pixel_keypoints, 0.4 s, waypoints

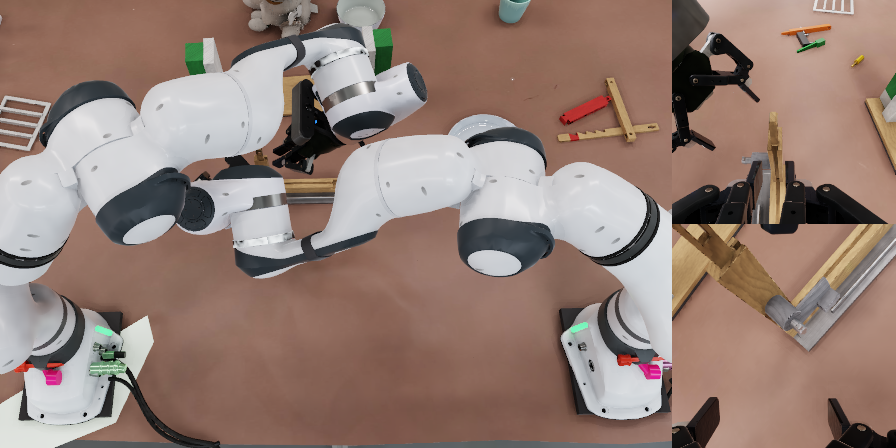R -214 -44 1298, 3 -8 100, 69 73 3, 89. L -113 -135 1255, -71 28 65, -1 -92 39, 23. Camera 1232, -1 -41 -91

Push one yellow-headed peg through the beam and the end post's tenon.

R385473499380440499416497499 L480331468438351471437384469
